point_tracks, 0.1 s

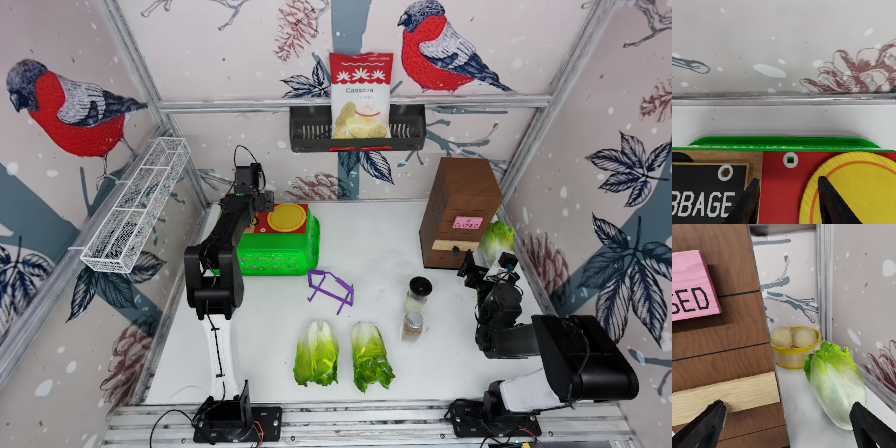R 419 97 869, 24 -73 64, 96 26 -6, 93. L -242 -79 1031, 0 -12 99, 100 0 0, 40. Camera 884, -1 -66 -75
0: (489.3, 296.3, 0.791)
1: (466.1, 253.3, 0.872)
2: (506.1, 264.2, 0.865)
10: (253.6, 202.0, 0.912)
11: (272.1, 200.3, 1.032)
12: (253.9, 200.3, 1.031)

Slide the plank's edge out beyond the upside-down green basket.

10: (253.3, 199.3, 0.926)
11: (272.0, 200.6, 1.045)
12: (254.3, 200.5, 1.046)
